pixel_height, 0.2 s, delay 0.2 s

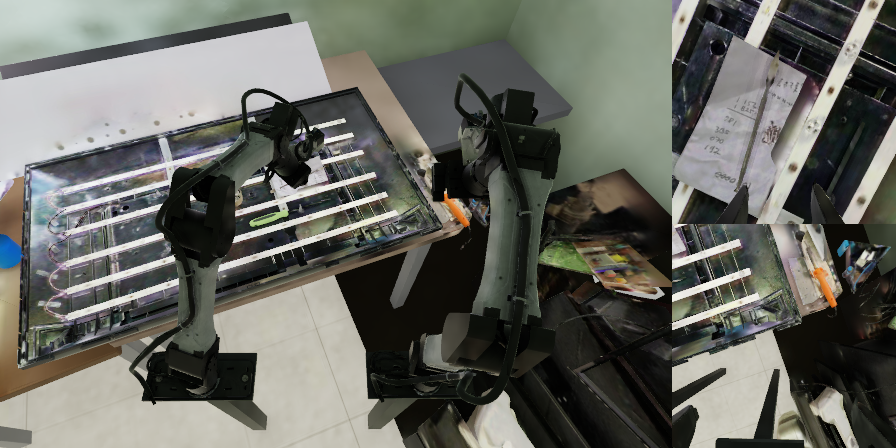R 246 584 448, 0 90 43, 100 -1 3, 92. L -77 804 652, 26 91 33, 71 6 -71, 37. Camera 881, 2 85 53, 100 -2 0

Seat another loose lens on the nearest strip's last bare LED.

R460190297500500500500 L278176088501506502501
